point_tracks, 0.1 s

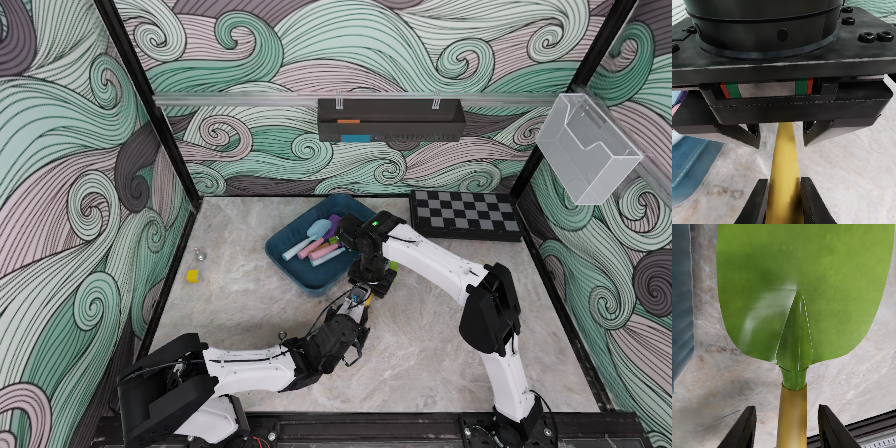R 84 170 851, 0 66 76, 87 37 -33, 46. L 60 202 815, 46 -35 81, 86 41 -31, 24. Camera 884, 0 -65 -76
0: (373.4, 264.6, 0.760)
1: (357.8, 285.9, 0.861)
2: (381.4, 297.3, 0.840)
10: (337.9, 339.1, 0.718)
11: (368.7, 312.3, 0.808)
12: (352.7, 303.4, 0.822)

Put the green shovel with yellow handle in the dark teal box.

0: (377.1, 259.8, 0.747)
1: (360.0, 280.6, 0.850)
2: (383.9, 292.4, 0.830)
10: (337.0, 338.4, 0.716)
11: (363.3, 308.3, 0.810)
12: (355.9, 304.5, 0.816)
